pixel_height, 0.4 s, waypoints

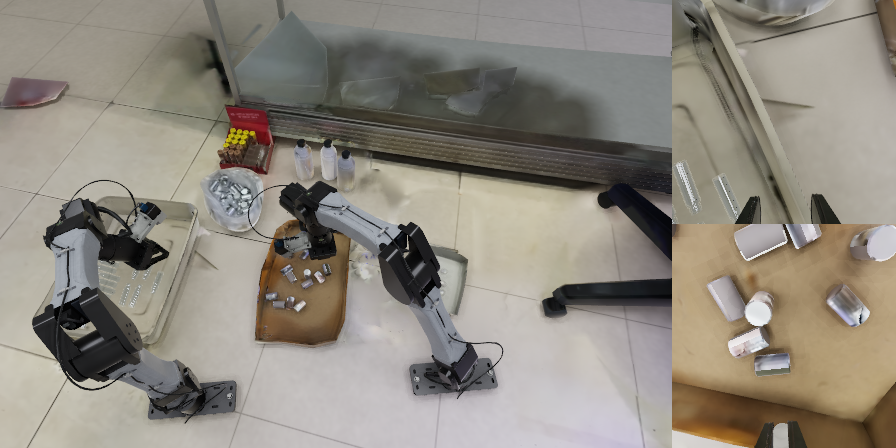R -57 895 458, 1 100 0, -18 1 98, 9. L -455 824 431, 35 87 36, 86 -14 -50, 29. Camera 989, -2 85 52, 100 2 0

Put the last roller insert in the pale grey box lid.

R322253096500500500493 L160252164
